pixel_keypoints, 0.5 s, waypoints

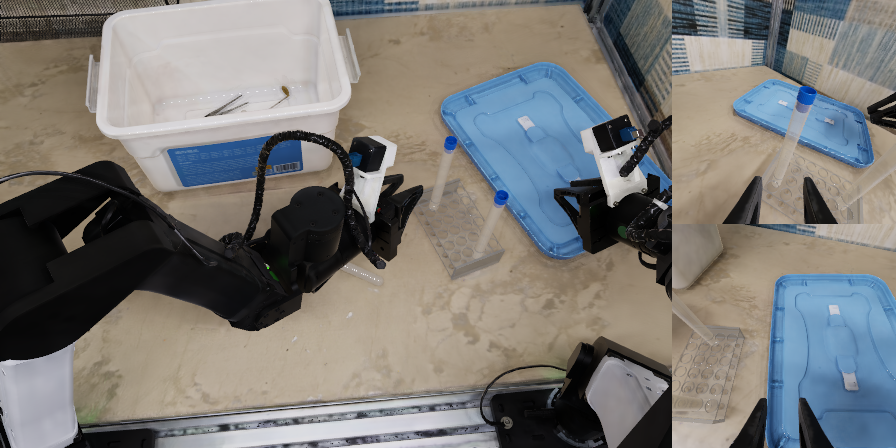R 301 -41 716, -35 -36 86, 90 -37 22, 24. L 89 -45 717, 71 -52 49, 71 47 -52, 30. Camera 714, 0 -51 -86

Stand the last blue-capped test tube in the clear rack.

R811503500721461500746445499 L504524436557461501525465495
